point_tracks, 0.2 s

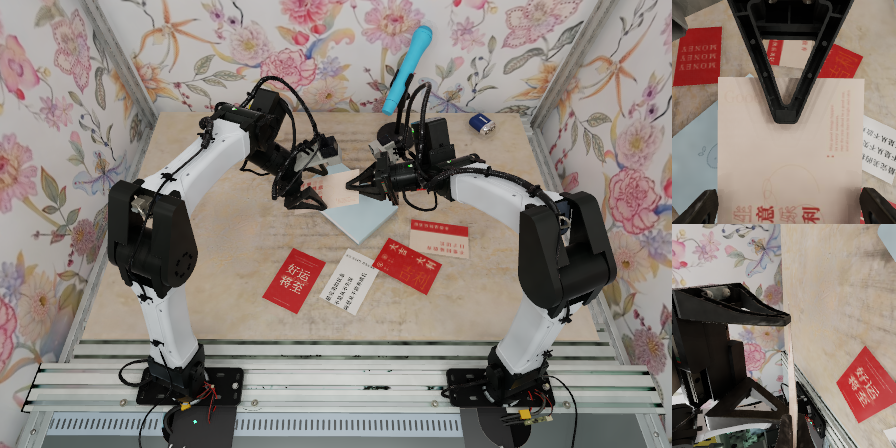R 32 -78 801, -94 14 31, 34 52 78, 1. L -30 -74 808, 71 40 58, -1 83 -56, 89. Camera 823, 0 -53 -85
0: (409.3, 175.8, 0.763)
1: (349.9, 183.1, 0.792)
2: (353.1, 189.3, 0.809)
10: (276.0, 160.0, 0.738)
11: (321.0, 209.6, 0.777)
12: (322.6, 169.0, 0.839)

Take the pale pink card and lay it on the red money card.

0: (409.5, 175.6, 0.762)
1: (350.0, 183.2, 0.791)
2: (352.9, 188.9, 0.807)
10: (275.5, 160.4, 0.738)
11: (320.5, 210.5, 0.777)
12: (322.1, 168.9, 0.839)
